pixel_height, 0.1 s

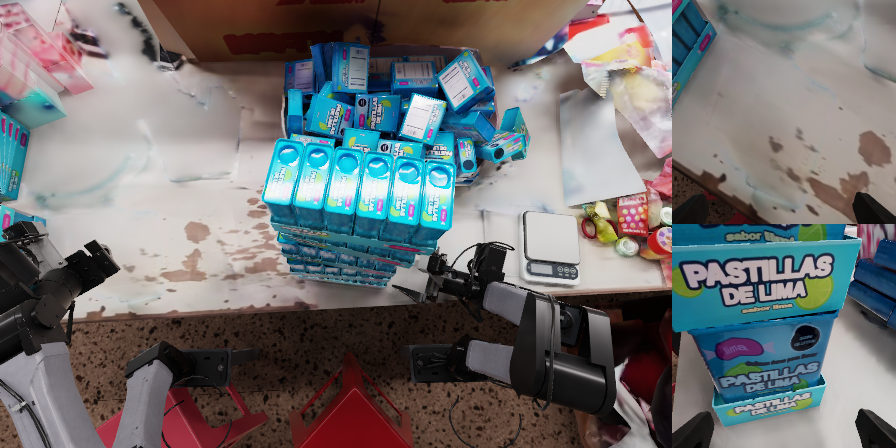R 150 793 152, -91 25 33, 34 -2 94, 91. L -486 637 132, -34 78 53, 84 -1 55, 91. Camera 844, -1 95 31, 100 1 0

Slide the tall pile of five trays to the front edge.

R415266060502514492501 L082264207500500500501
